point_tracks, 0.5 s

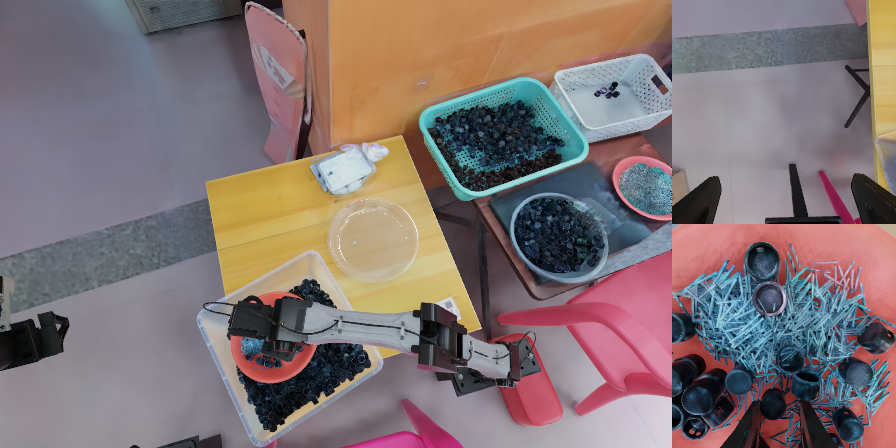R -119 253 879, -17 38 91, 26 -88 41, 29. L -515 183 675, -12 -5 99, 97 -23 10, 92. Camera 966, 0 -39 -92
0: (285.1, 330.6, 0.769)
1: (279.0, 348.5, 0.869)
2: (285.9, 326.8, 0.889)
10: (-19.0, 358.3, 0.556)
11: (69.3, 322.5, 0.681)
12: (0.8, 339.4, 0.670)

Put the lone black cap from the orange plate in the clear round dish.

0: (284.6, 330.8, 0.768)
1: (278.8, 348.7, 0.868)
2: (284.9, 329.1, 0.886)
10: (-19.0, 358.4, 0.556)
11: (69.3, 322.5, 0.681)
12: (0.8, 339.4, 0.670)
